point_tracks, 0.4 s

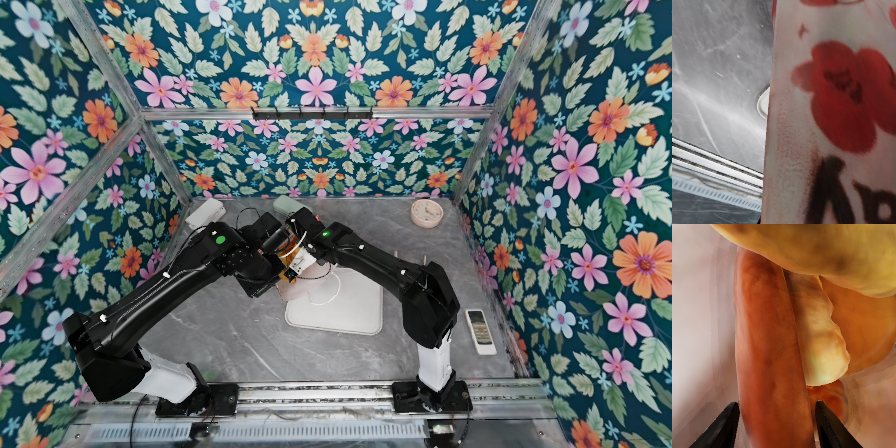R -67 62 852, -15 5 99, -74 -66 -8, 54. L -157 145 707, 13 44 89, 75 -63 20, 6. Camera 884, 0 -63 -77
0: (317.1, 245.9, 0.734)
1: (322.8, 252.8, 0.855)
2: (304.4, 236.6, 0.849)
10: (254.7, 267.2, 0.601)
11: (277.3, 278.6, 0.710)
12: (269.1, 285.5, 0.705)

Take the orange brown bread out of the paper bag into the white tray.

0: (317.1, 245.9, 0.734)
1: (321.4, 251.5, 0.855)
2: (305.9, 237.9, 0.849)
10: (254.9, 267.1, 0.600)
11: (277.1, 278.8, 0.709)
12: (270.8, 284.2, 0.705)
